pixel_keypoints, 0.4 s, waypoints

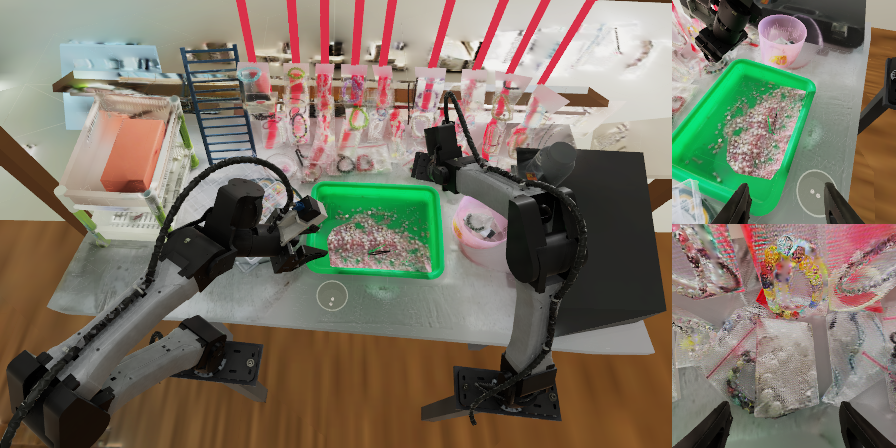R 255 -147 1018, 12 -20 97, 98 18 -8, 75. L -36 33 738, 80 4 60, 31 83 -47, 51. Camera 871, 2 -48 -87

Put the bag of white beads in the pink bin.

R601424530575415527614424527 L423524500486552498476501502
